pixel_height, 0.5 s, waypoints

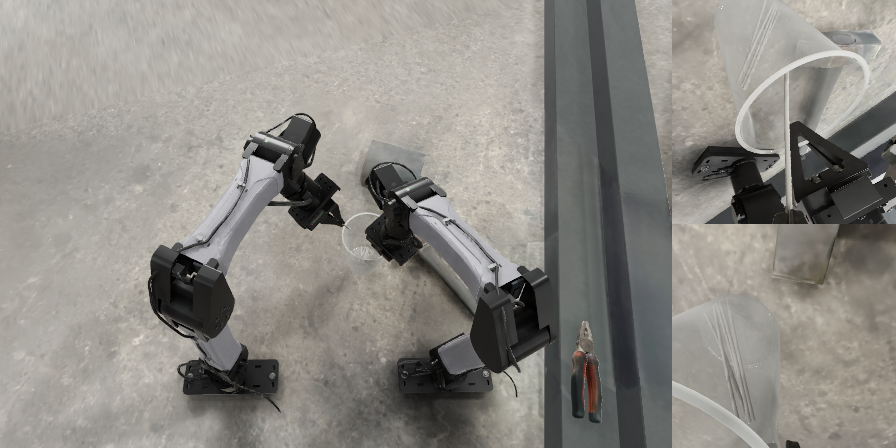R 118 815 362, -7 100 5, 70 8 -71, 5. L 13 724 393, 59 80 -10, 66 -40 64, 2. Camera 952, 1 88 47, 100 -1 0

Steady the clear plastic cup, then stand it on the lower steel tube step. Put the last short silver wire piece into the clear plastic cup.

R386253136500501500499 L355221181468486506498
